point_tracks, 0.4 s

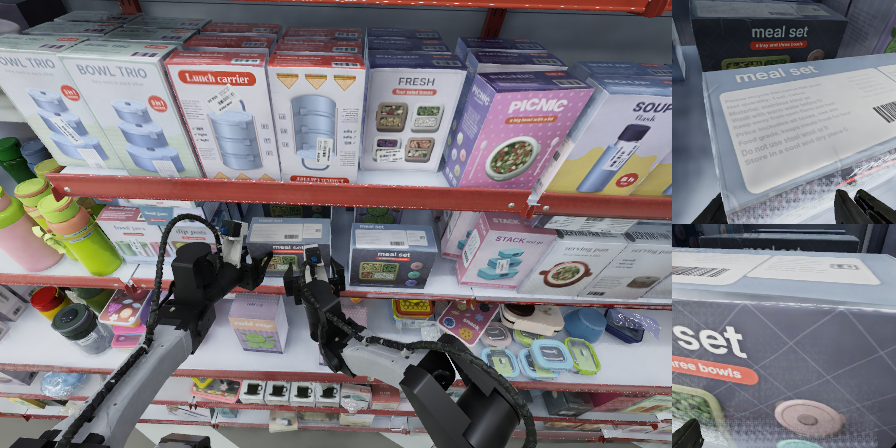R -59 96 751, -20 -60 78, 98 -14 14, 93. L -179 67 723, 41 -39 82, 91 20 -36, 58. Camera 1005, 2 -70 -72
0: (319.3, 304.2, 0.658)
1: (287.7, 268.1, 0.743)
2: (334.6, 260.6, 0.759)
10: (220.8, 281.1, 0.624)
11: (272.3, 257.0, 0.709)
12: (244.5, 249.0, 0.737)

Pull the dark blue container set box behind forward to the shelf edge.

0: (313.4, 311.4, 0.631)
1: (276.1, 273.9, 0.706)
2: (324.7, 263.3, 0.732)
10: (223.6, 290.2, 0.611)
11: (280.5, 268.7, 0.684)
12: (254.9, 257.3, 0.721)
